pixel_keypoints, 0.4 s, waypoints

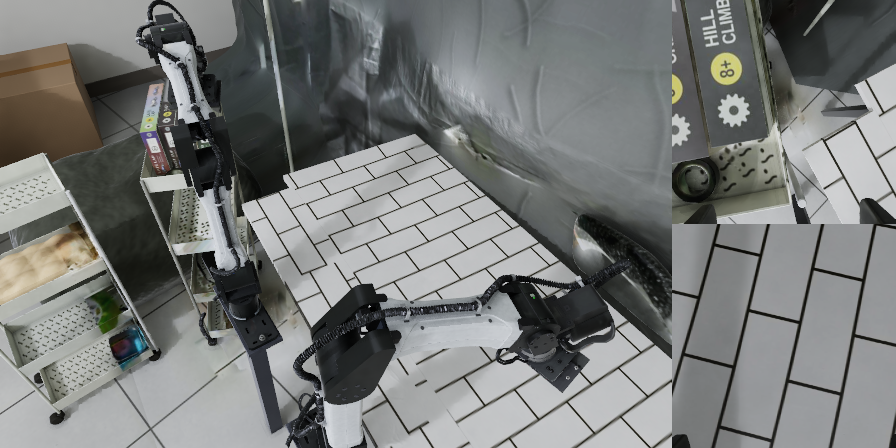R 350 219 835, 38 35 86, 66 55 -51, 93. L -312 -273 1136, 4 28 96, 100 -4 -4, 67. Camera 930, 0 -69 -72

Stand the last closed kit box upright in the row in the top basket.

R698674501672655502730724498 L403288463438328468394328469
